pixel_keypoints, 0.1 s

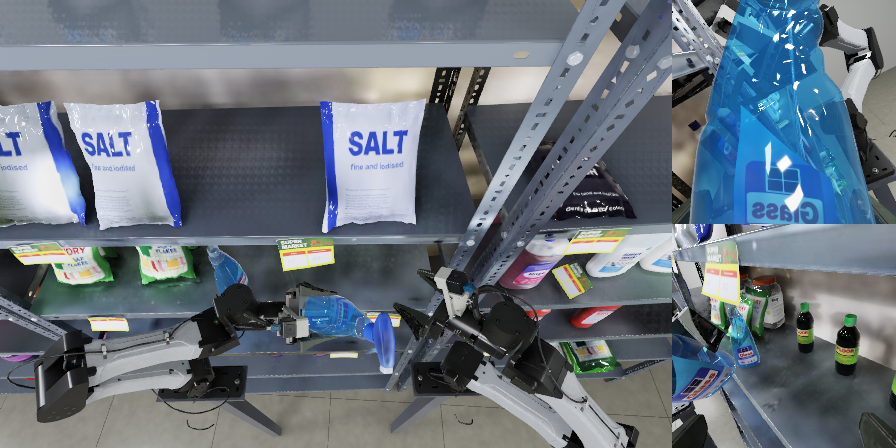R 149 130 742, -79 -45 42, 61 -60 51, 92. L -8 183 755, 100 -2 -3, 2 100 -4, 81. Camera 1358, -1 -55 -83

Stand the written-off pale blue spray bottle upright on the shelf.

R623648514552640497576571494 L429637460490660436488613430
